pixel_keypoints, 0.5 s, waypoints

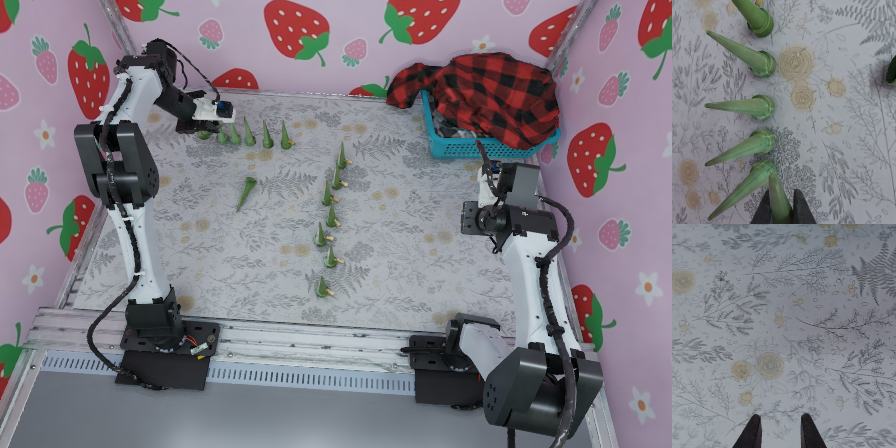R 297 -16 844, 2 -8 100, 100 7 -1, 22. L -305 -243 995, 43 24 87, -12 97 -21, 12. Camera 876, 2 -49 -87

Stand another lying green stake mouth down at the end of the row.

R659495500626488500648490500 L314332566363339532361330531
